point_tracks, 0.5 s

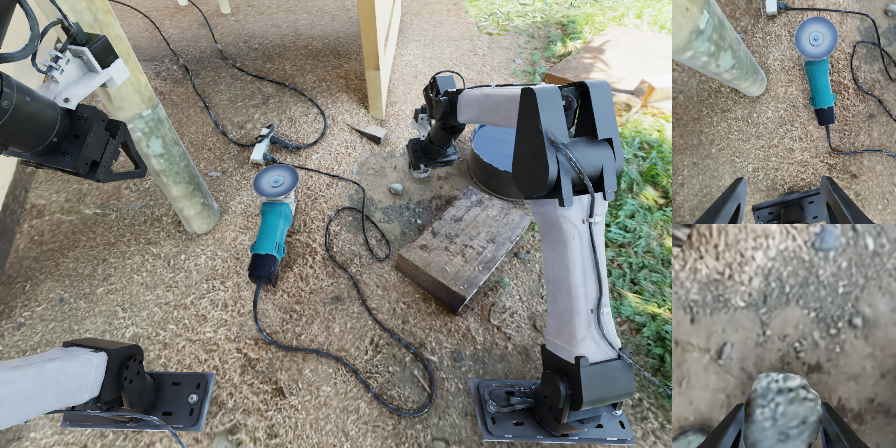R 217 -146 820, -6 28 96, 98 -14 10, 53. L -269 -73 397, 14 20 97, 96 21 -19, 56. Camera 600, -2 -61 -79
0: (438.8, 141.3, 0.706)
1: (407.8, 168.1, 0.817)
2: (435.3, 164.5, 0.824)
10: (5.9, 112.0, 0.280)
11: (143.0, 169.8, 0.390)
12: (91.6, 158.7, 0.404)

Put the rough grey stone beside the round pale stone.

0: (437.2, 142.3, 0.714)
1: (410.6, 166.5, 0.827)
2: (430.1, 164.0, 0.832)
10: (5.7, 112.1, 0.280)
11: (142.9, 169.9, 0.390)
12: (91.4, 158.8, 0.404)
